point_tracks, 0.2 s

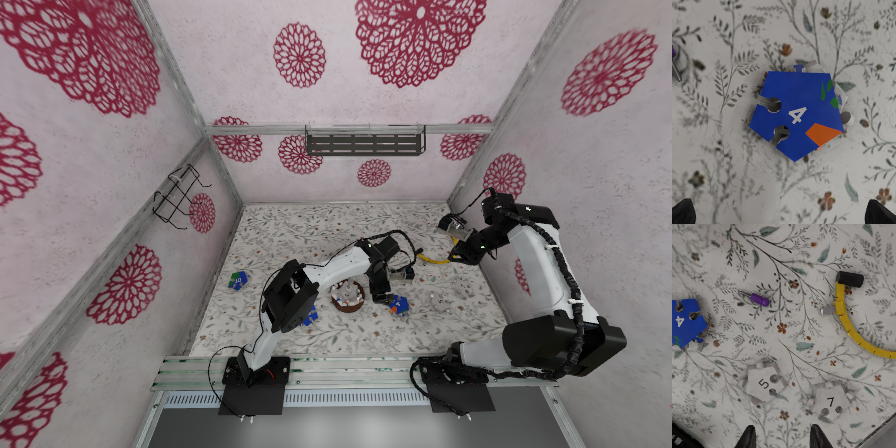R 376 101 652, -20 46 86, 71 -54 45, 30. L 178 239 730, 43 69 58, -3 66 -75, 93. Camera 799, 0 -64 -77
0: (485.1, 241.0, 0.548)
1: (450.2, 260.5, 0.640)
2: (457.2, 250.9, 0.663)
10: (375.2, 272.2, 0.660)
11: (388.3, 305.9, 0.687)
12: (383.5, 277.3, 0.772)

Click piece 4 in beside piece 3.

0: (485.1, 241.0, 0.548)
1: (450.2, 260.5, 0.640)
2: (457.2, 250.8, 0.663)
10: (376.7, 275.0, 0.668)
11: (390.3, 308.9, 0.691)
12: (386.2, 280.3, 0.777)
